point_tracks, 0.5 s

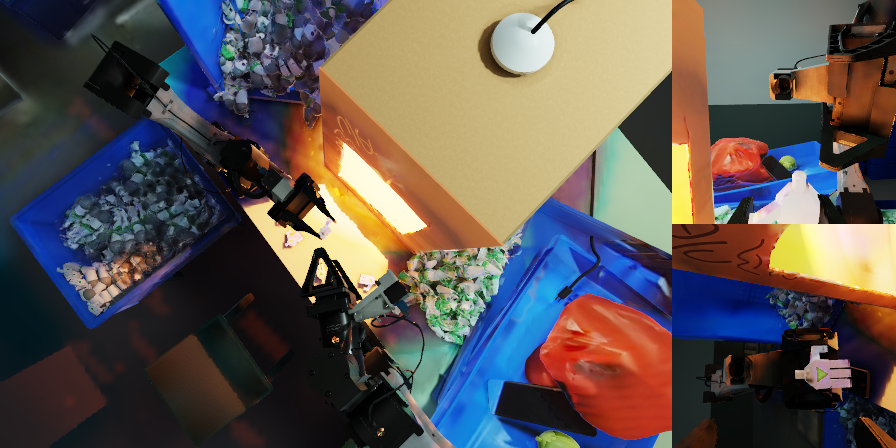R -13 61 625, -16 -91 38, 27 33 90, 79. L -21 5 679, 68 58 -44, -67 74 -5, 36. Camera 974, 0 -7 -100
0: (340.0, 337.0, 0.580)
1: (318.5, 253.6, 0.581)
2: (336.0, 268.4, 0.670)
10: (281.8, 189.7, 0.732)
11: (313.3, 238.4, 0.678)
12: (334.4, 214.9, 0.681)

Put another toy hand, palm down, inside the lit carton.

0: (342.5, 331.5, 0.590)
1: (321.3, 249.4, 0.589)
2: (337.7, 264.3, 0.680)
10: (273.7, 188.6, 0.724)
11: (301.9, 235.6, 0.660)
12: (322.1, 214.7, 0.663)
